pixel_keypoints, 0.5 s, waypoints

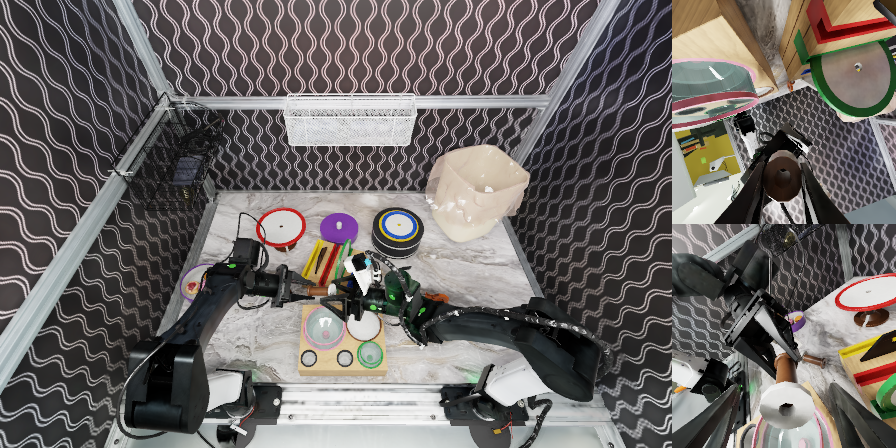R -12 170 747, -95 -10 31, 32 -34 88, 78. L -67 171 766, 91 21 35, 8 -94 35, 29. Camera 870, -1 -63 -77

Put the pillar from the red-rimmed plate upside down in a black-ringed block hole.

R542614501491612523499591481 L428590500474594494474605507
